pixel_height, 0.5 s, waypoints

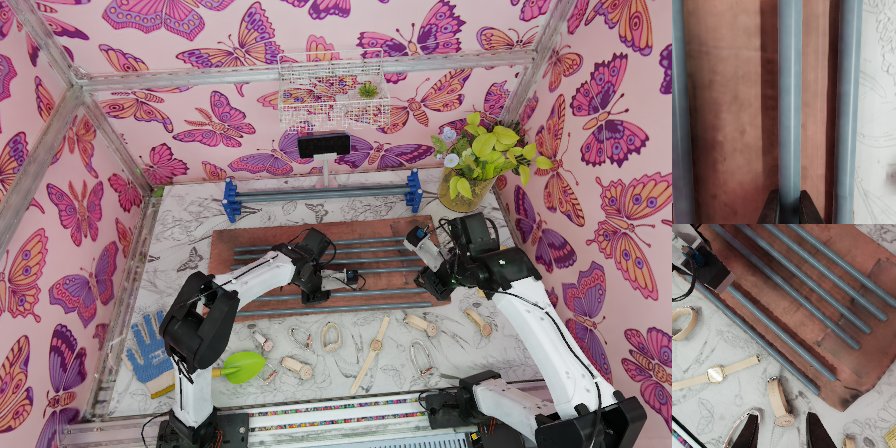R 184 735 359, -38 86 34, 71 3 70, 29. L -39 915 396, 35 94 5, 5 3 -100, 13. Camera 943, -1 83 56, 100 1 0

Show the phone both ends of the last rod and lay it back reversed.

R433263213501519494501 L322293058496500500512
